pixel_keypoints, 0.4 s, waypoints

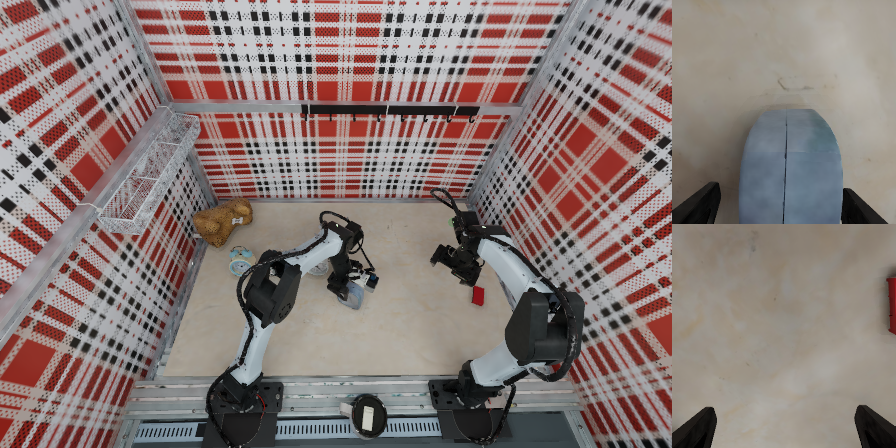R 359 155 880, -2 51 86, 80 52 -29, 92. L 44 213 897, 24 78 57, -48 61 -63, 74. Camera 888, 2 -64 -77

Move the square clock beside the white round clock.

R627549500594556502628588499 L505561506509609520517590491
